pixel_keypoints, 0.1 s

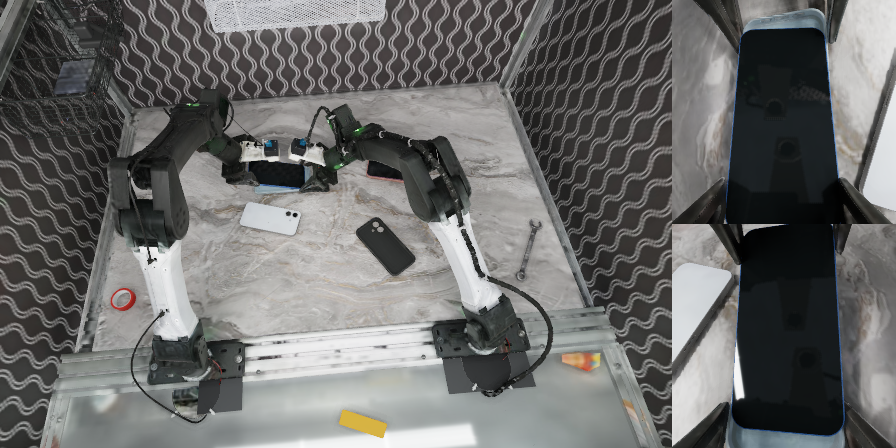R -87 -126 1003, -78 36 51, -8 -87 48, 77. L -205 -136 961, 41 29 86, 3 94 -33, 71. Camera 848, -2 -46 -89

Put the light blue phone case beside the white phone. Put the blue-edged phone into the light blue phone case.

R503400500468442510467417491 L392392509421448507422405507
